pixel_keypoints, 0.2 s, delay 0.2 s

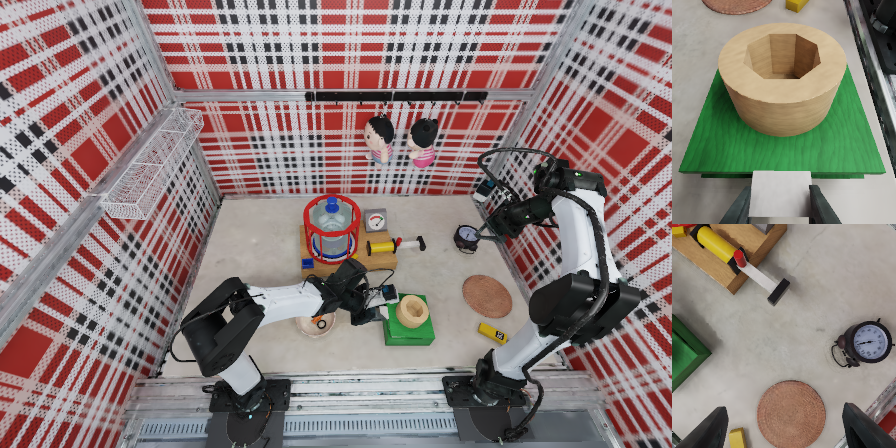R 415 8 753, -35 32 88, 70 -53 47, 75. L 128 251 778, 76 42 49, 0 75 -66, 36. Camera 837, 1 -66 -75

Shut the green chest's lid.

R691482500640520497657490503 L512618527543647529541624521
